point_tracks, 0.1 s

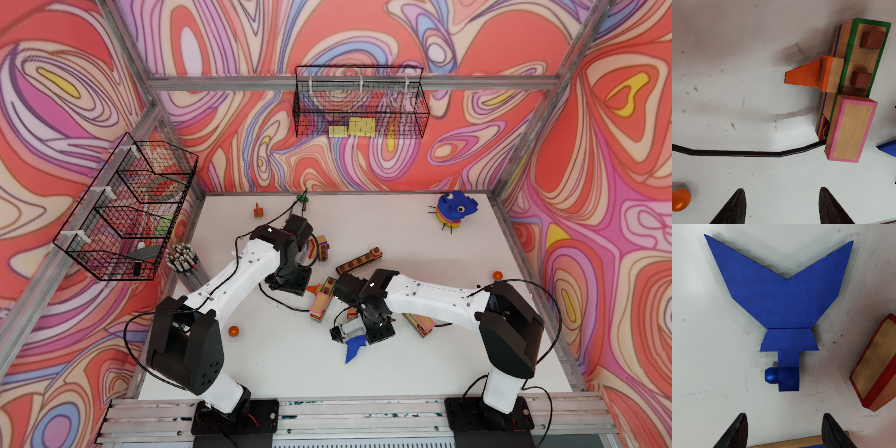R 101 283 836, 6 59 80, -32 -75 58, 46. L -112 172 834, 4 55 83, 96 20 -18, 46. Camera 891, 0 -63 -78
0: (375.6, 313.9, 0.740)
1: (378.9, 342.3, 0.817)
2: (369.2, 318.8, 0.856)
10: (285.7, 269.0, 0.734)
11: (305.3, 291.7, 0.828)
12: (282.2, 285.8, 0.840)

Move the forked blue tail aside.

0: (375.6, 317.5, 0.753)
1: (379.7, 345.6, 0.829)
2: (369.9, 322.3, 0.868)
10: (285.7, 269.0, 0.734)
11: (305.4, 291.6, 0.828)
12: (282.1, 285.8, 0.840)
